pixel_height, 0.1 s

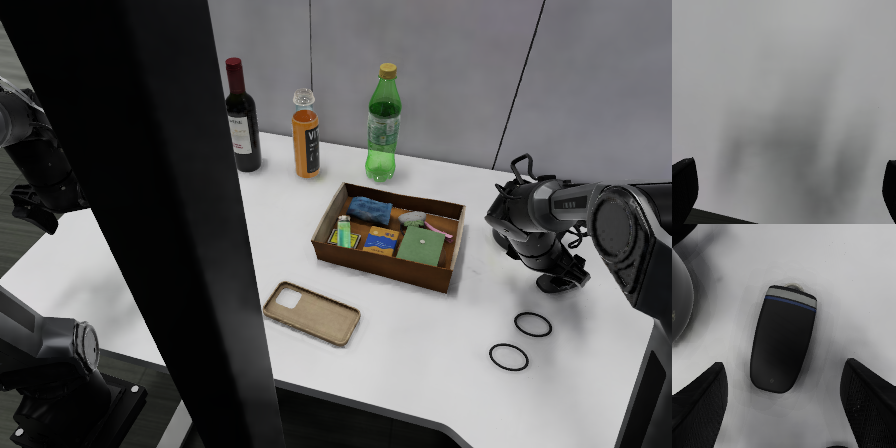R 342 595 502, 52 82 25, 55 -10 -83, 59. L -378 522 524, -3 99 16, 100 4 -6, 99. Camera 653, 0 70 71, 100 0 0

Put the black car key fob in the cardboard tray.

R555273036500500500500 L086226131500500500501
